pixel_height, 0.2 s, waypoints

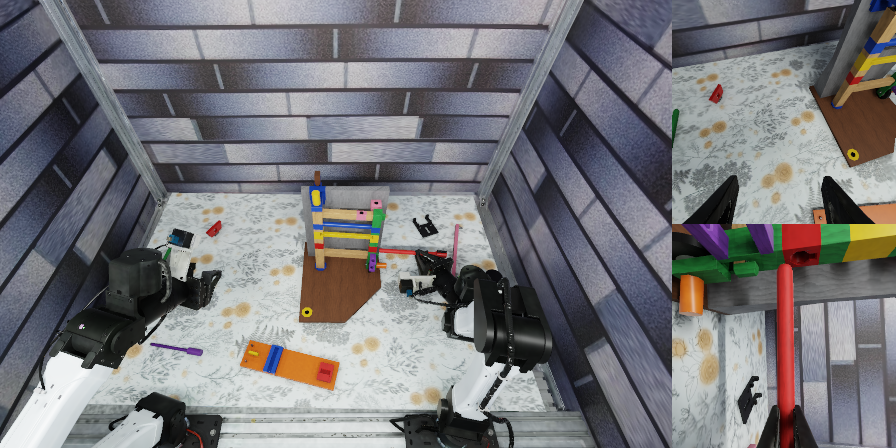R 229 762 526, -44 13 89, 2 -99 15, 11. L -279 613 380, 24 57 79, 95 0 -30, 60. Camera 875, 0 77 64, 100 0 0

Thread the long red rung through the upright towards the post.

R420251125505502499489 L204271262500501500501
